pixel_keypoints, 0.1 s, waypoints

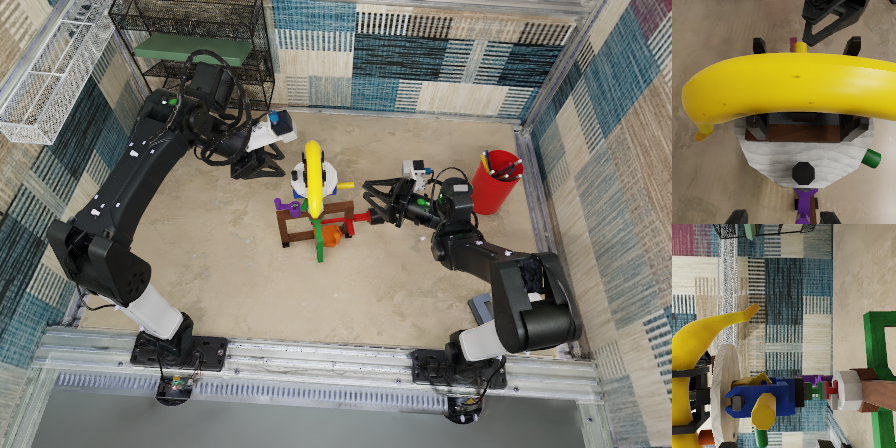R 72 -71 884, -90 -36 25, 3 51 86, 35. L -113 -117 808, 68 26 69, 11 89 -44, 32. Camera 946, 2 -49 -87

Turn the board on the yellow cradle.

R584482495532441486530464494 L389378492443435487442398493
